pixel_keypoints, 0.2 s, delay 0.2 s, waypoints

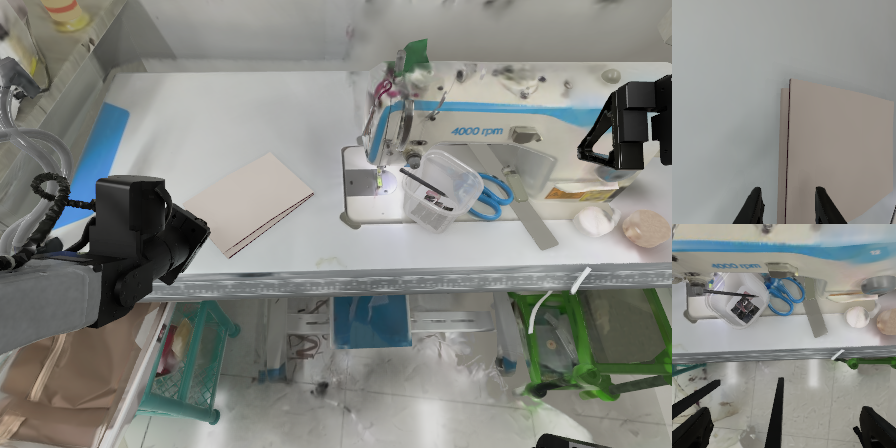R 282 -68 347, -2 6 100, 100 1 2, 93. L -227 14 599, 2 -18 98, 59 -79 -16, 34. Camera 566, 2 -51 -86

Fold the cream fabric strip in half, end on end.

R907314500 L315495513371496520345536498
